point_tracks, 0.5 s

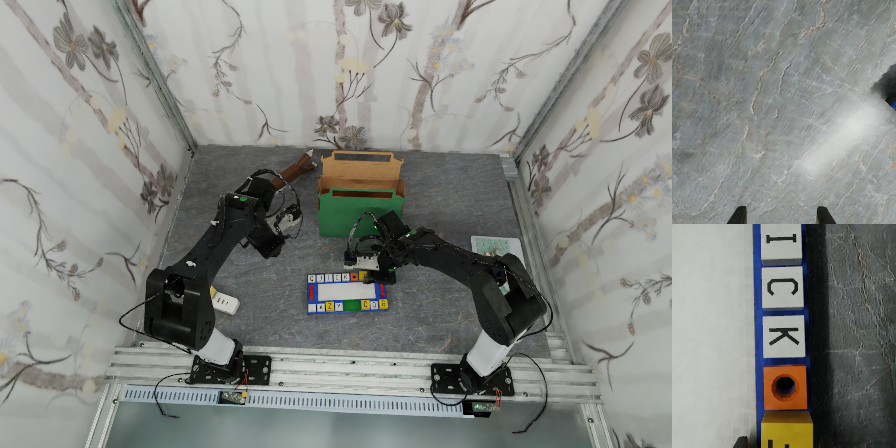R 86 144 990, -48 46 74, -2 -85 52, 33. L -172 66 954, 14 41 90, 67 63 -39, 34. Camera 974, 0 -50 -86
0: (392.2, 258.5, 0.901)
1: (367.2, 284.2, 0.977)
2: (366.0, 266.6, 1.004)
10: (257.4, 231.2, 0.846)
11: (278.4, 255.2, 0.944)
12: (266.5, 242.0, 0.964)

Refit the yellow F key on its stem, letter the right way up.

0: (390.8, 258.6, 0.902)
1: (365.3, 278.6, 0.986)
2: (364.9, 272.0, 0.997)
10: (257.4, 231.2, 0.846)
11: (278.4, 255.2, 0.944)
12: (266.4, 242.0, 0.964)
